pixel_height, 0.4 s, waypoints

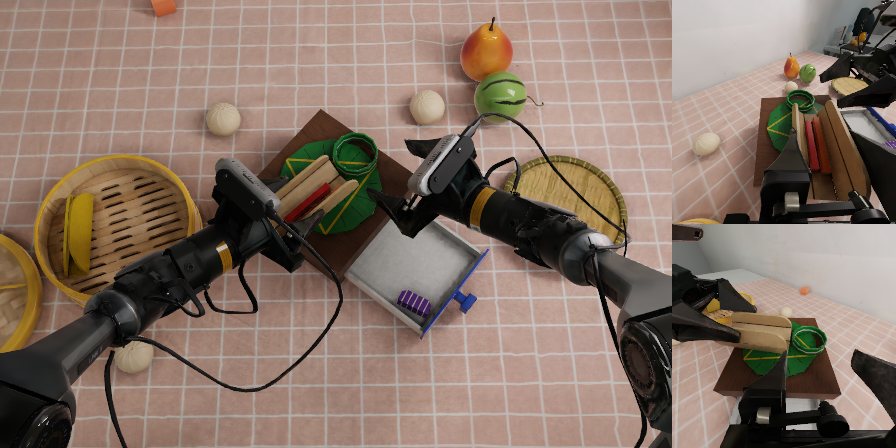R 63 817 407, -72 41 56, 61 0 79, 81. L -63 808 361, 64 43 64, 70 0 -71, 60. Camera 941, -2 93 38, 100 2 0

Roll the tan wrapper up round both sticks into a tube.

R395171125500500500501 L298201133500500500495
